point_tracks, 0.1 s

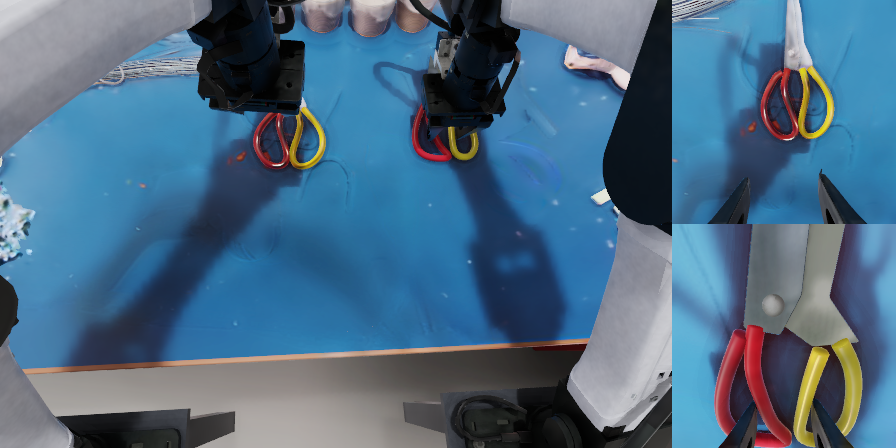R 162 -136 632, -3 38 92, 100 -5 5, 37. L -85 -139 504, -2 15 99, 100 5 1, 47. Camera 543, 3 -38 -93
0: (471.2, 75.4, 0.521)
1: (426.1, 133.1, 0.631)
2: (463.8, 131.7, 0.634)
10: (244.3, 50.5, 0.386)
11: (292.2, 107.9, 0.505)
12: (235.6, 104.7, 0.504)

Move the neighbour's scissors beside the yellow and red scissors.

0: (474.7, 67.1, 0.509)
1: (440.5, 126.7, 0.619)
2: (454.0, 126.1, 0.621)
10: (244.3, 50.4, 0.386)
11: (292.3, 107.8, 0.505)
12: (235.6, 104.5, 0.504)
